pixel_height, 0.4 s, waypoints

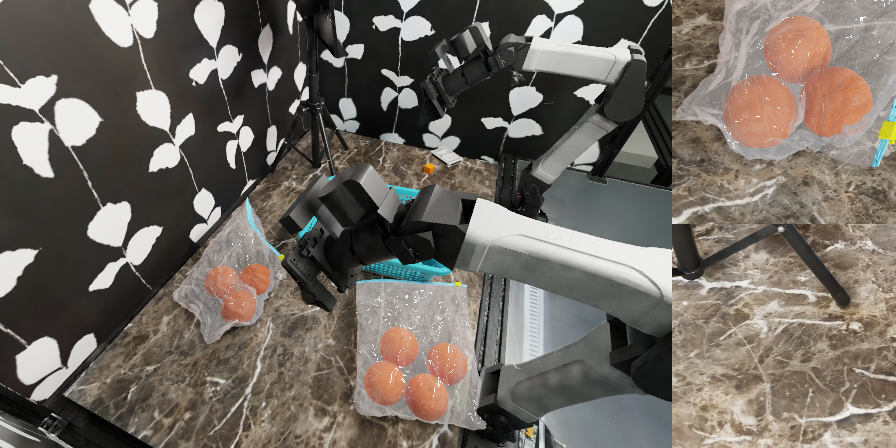R 252 452 885, -67 65 34, 45 -1 90, 74. L -25 460 330, -65 69 32, 43 -1 90, 74. Camera 677, 0 70 71, 100 0 0

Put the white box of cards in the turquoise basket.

R433123196496511496500 L317290204501510512493
